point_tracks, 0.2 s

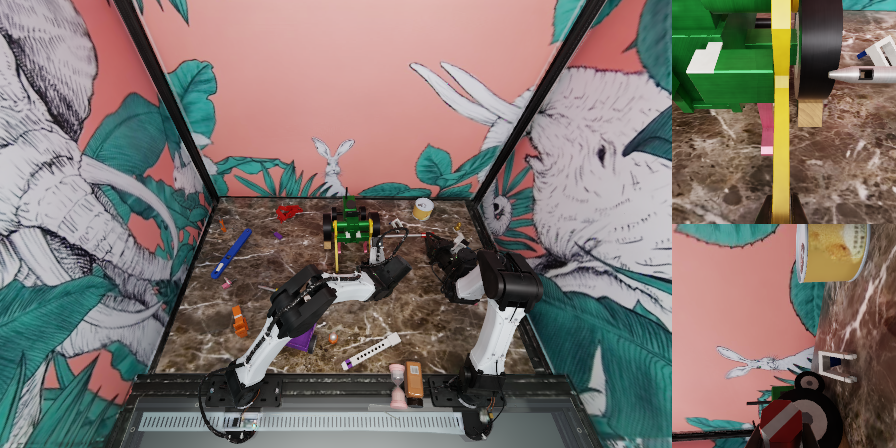R 335 45 989, -31 -69 66, -2 70 72, 18. L 126 122 959, -5 -34 94, 100 -2 5, 8. Camera 880, 2 -63 -77
0: (447.5, 262.0, 0.910)
1: (429.7, 232.8, 0.975)
2: (426.9, 239.7, 1.002)
10: (378.5, 276.5, 0.847)
11: (375.6, 258.5, 0.960)
12: (367.8, 258.8, 0.958)

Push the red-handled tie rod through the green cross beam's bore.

0: (445.9, 262.5, 0.911)
1: (427.4, 235.2, 0.983)
2: (426.0, 238.8, 0.997)
10: (379.3, 274.9, 0.840)
11: (375.0, 257.8, 0.954)
12: (369.4, 258.1, 0.953)
